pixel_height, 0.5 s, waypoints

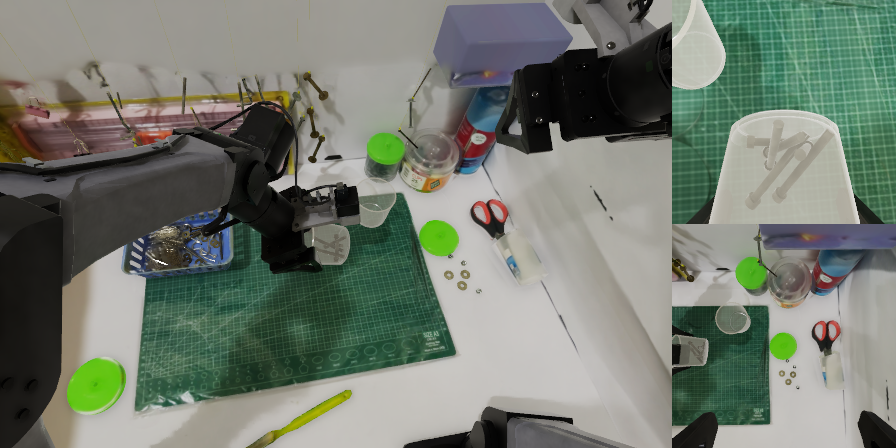R 225 248 270, -6 88 48, 99 -2 16, 92. L -4 514 268, 53 85 3, 10 -3 -99, 68. Camera 558, 5 85 52, 100 -6 0

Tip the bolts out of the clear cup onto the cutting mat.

R551125310 L331246036507501451495
